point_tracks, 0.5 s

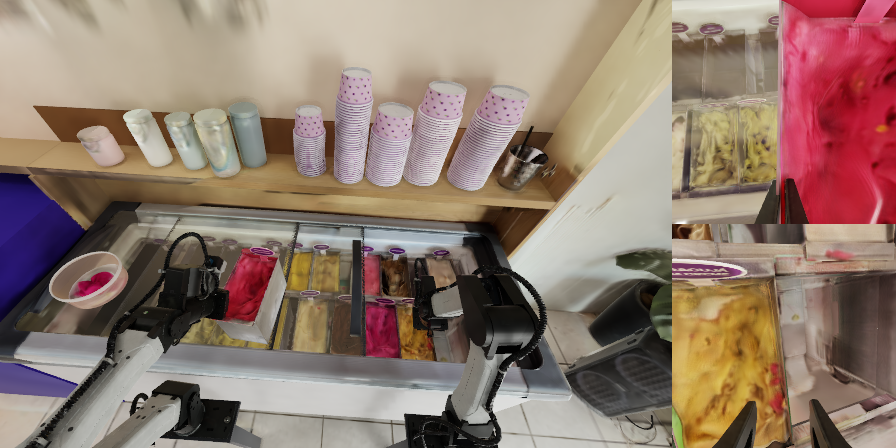R 318 333 900, 31 46 83, 95 -8 -31, 36. L -308 196 724, 8 6 99, 99 13 -9, 4. Camera 836, 3 -68 -73
0: (429.4, 316.2, 0.800)
1: (421.4, 322.2, 0.908)
2: (438.9, 322.7, 0.891)
10: (196.1, 307.1, 0.605)
11: (226.9, 296.7, 0.723)
12: (218.5, 295.4, 0.725)

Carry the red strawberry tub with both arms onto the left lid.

0: (430.8, 318.5, 0.807)
1: (422.3, 325.1, 0.914)
2: (439.7, 325.3, 0.898)
10: (194.3, 308.2, 0.607)
11: (223.1, 297.5, 0.726)
12: (215.9, 296.9, 0.727)
